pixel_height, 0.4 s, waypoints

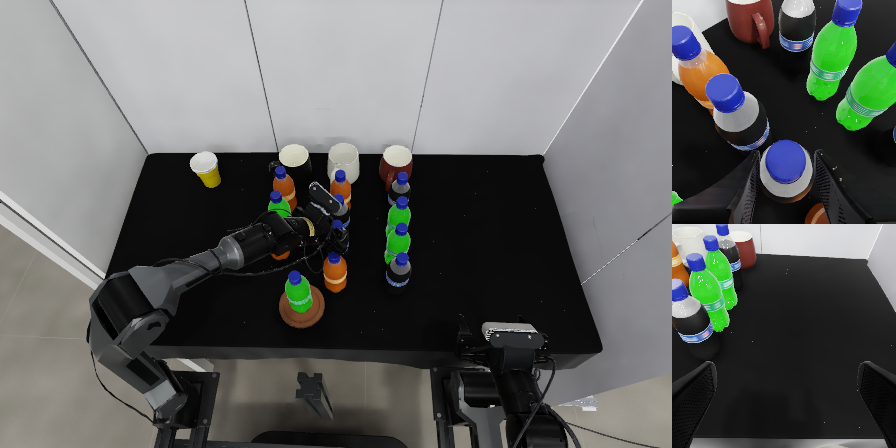R 272 713 222, 5 48 88, 100 -5 -3, 99. L -16 759 457, 48 73 48, 70 1 -71, 37. Camera 912, -2 85 52, 100 2 0

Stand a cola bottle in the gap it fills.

L336227155501500498499
